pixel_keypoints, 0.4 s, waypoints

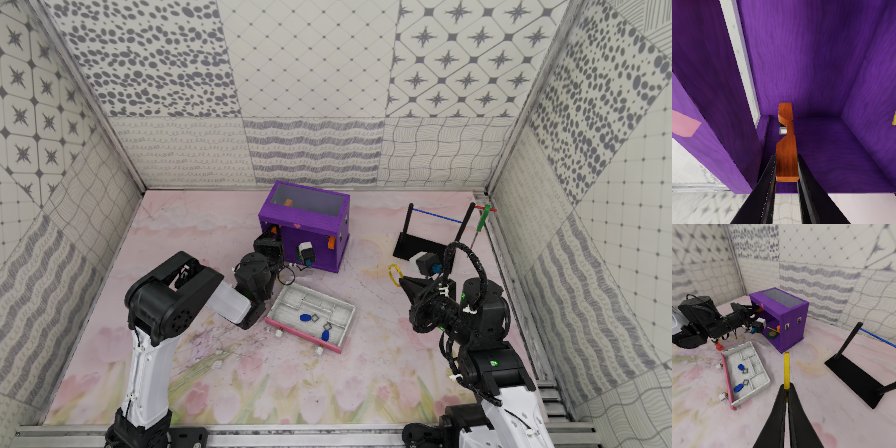R 141 120 739, -54 -40 74, 82 -44 36, 4. L -160 16 958, 9 -78 62, -2 63 78, 21. Camera 884, 1 -63 -78

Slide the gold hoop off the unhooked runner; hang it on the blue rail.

R614639500565591502572584499 L431567504441513495440506512
